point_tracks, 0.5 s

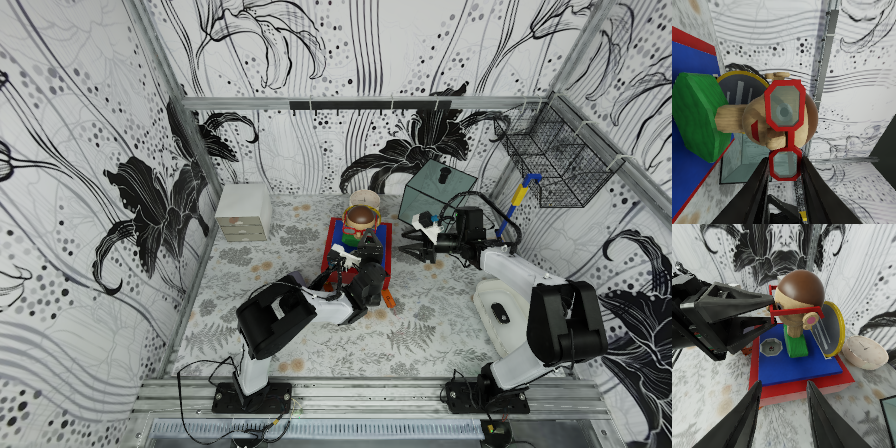R 203 53 857, -89 0 46, 31 -74 60, 50. L 96 35 844, 6 -80 59, -2 -59 -80, 29. Camera 901, -1 -63 -77
0: (448.8, 243.4, 0.802)
1: (403.1, 251.6, 0.836)
2: (407.1, 233.1, 0.878)
10: (369.7, 273.7, 0.773)
11: (369.8, 231.2, 0.824)
12: (368.6, 240.8, 0.864)

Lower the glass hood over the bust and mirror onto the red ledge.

0: (448.8, 243.4, 0.802)
1: (403.1, 251.7, 0.836)
2: (407.2, 233.0, 0.878)
10: (369.2, 274.2, 0.774)
11: (369.3, 233.0, 0.830)
12: (368.4, 240.3, 0.860)
